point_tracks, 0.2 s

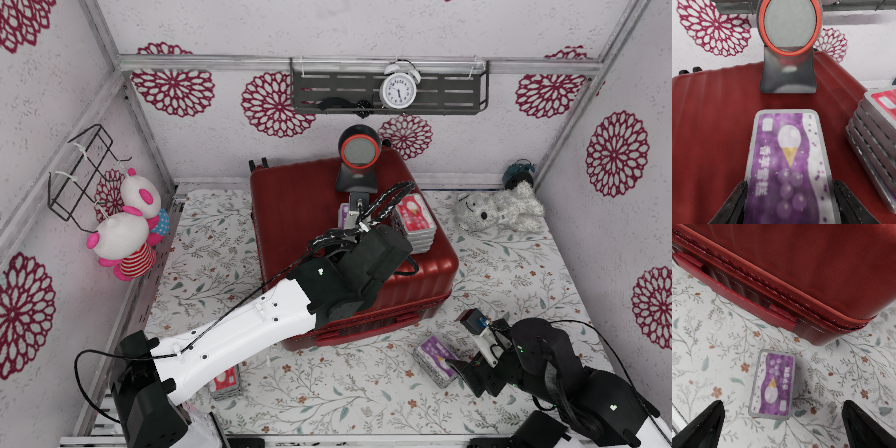R 244 231 724, -46 -3 89, 71 -62 34, 85. L 36 18 719, 3 -44 90, 100 4 -1, 59. Camera 879, 1 -64 -77
0: (521.9, 370.4, 0.617)
1: (448.4, 367.4, 0.706)
2: (481.6, 326.8, 0.742)
10: (356.3, 268.7, 0.611)
11: (376.3, 234.7, 0.719)
12: (333.9, 233.0, 0.720)

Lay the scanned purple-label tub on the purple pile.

0: (516.2, 336.4, 0.592)
1: (442.6, 343.4, 0.680)
2: (465.7, 290.1, 0.706)
10: (356.0, 267.7, 0.607)
11: (372.8, 234.1, 0.715)
12: (335.9, 232.3, 0.715)
